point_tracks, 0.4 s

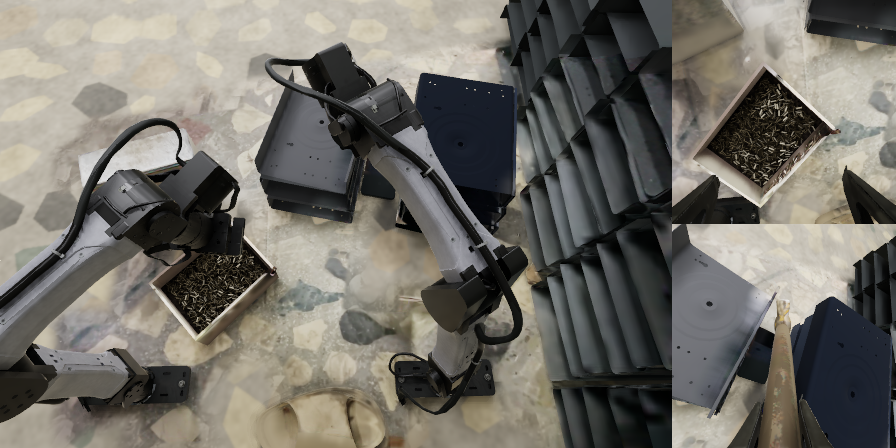R 61 -190 686, 22 -34 92, 90 -30 -32, 25. L -221 26 697, 1 17 99, 100 6 -2, 90. Camera 875, 1 -40 -91
0: (359.1, 123.2, 0.576)
1: (358.8, 121.3, 0.694)
2: (382.1, 111.6, 0.679)
10: (187.3, 228.2, 0.578)
11: (243.5, 240.6, 0.696)
12: (182.5, 236.7, 0.697)

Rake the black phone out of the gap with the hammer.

0: (368.8, 107.7, 0.621)
1: (370.9, 110.2, 0.736)
2: (381.3, 108.3, 0.732)
10: (187.4, 228.2, 0.579)
11: (243.8, 240.6, 0.696)
12: (182.4, 236.7, 0.698)
